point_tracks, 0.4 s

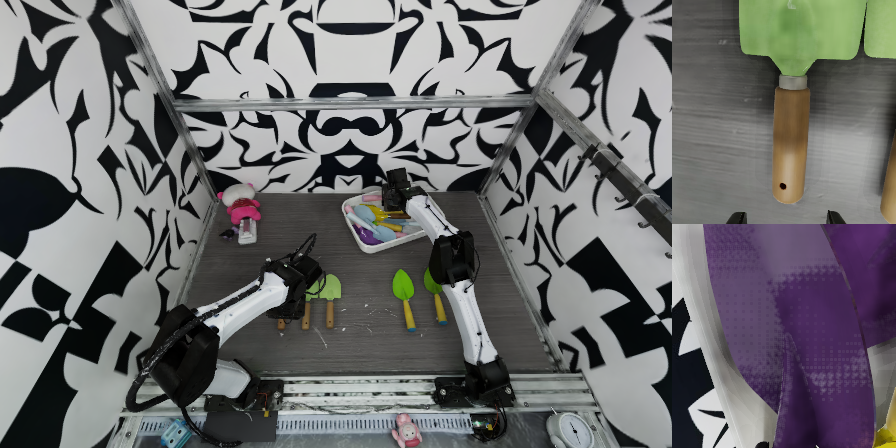R 197 -104 1114, -9 -8 99, 3 100 9, 17. L -154 257 829, -24 51 82, 97 13 21, 38. Camera 884, 0 -63 -78
0: (395.5, 197.3, 0.995)
1: (386.2, 192.9, 1.112)
2: (386.4, 202.3, 1.116)
10: (287.6, 300.1, 0.731)
11: (293.3, 312.7, 0.835)
12: (273.3, 311.4, 0.824)

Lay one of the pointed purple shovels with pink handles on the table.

0: (401.5, 187.6, 0.917)
1: (390.9, 186.1, 1.035)
2: (391.0, 191.7, 1.037)
10: (279.1, 294.5, 0.711)
11: (295.1, 310.4, 0.809)
12: (274.8, 310.1, 0.808)
